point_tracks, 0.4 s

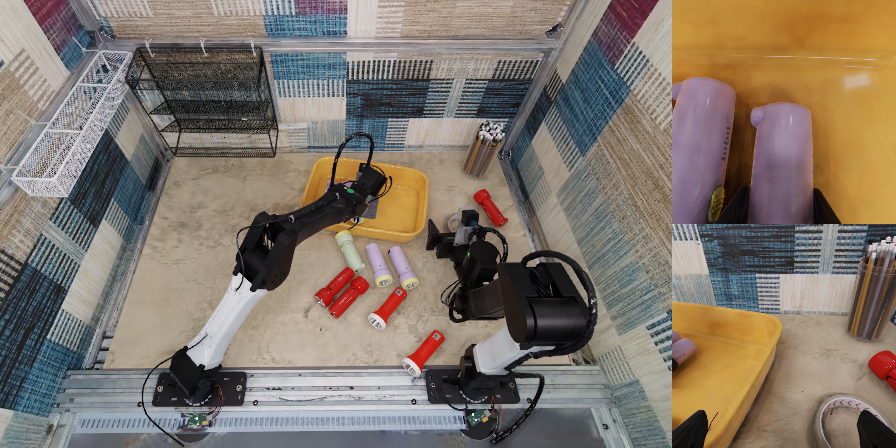R 291 -3 936, -9 -74 67, 100 -6 6, 93. L 72 -59 1086, 11 -8 99, 98 17 -10, 39. Camera 892, -1 -56 -83
0: (464.0, 260.4, 0.856)
1: (427.5, 224.2, 0.933)
2: (470.3, 221.7, 0.940)
10: (358.1, 205.6, 0.968)
11: (370.0, 205.9, 1.084)
12: (350.4, 202.6, 1.089)

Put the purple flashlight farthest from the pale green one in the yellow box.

10: (358.9, 206.3, 0.973)
11: (374.3, 206.3, 1.087)
12: (349.8, 202.3, 1.096)
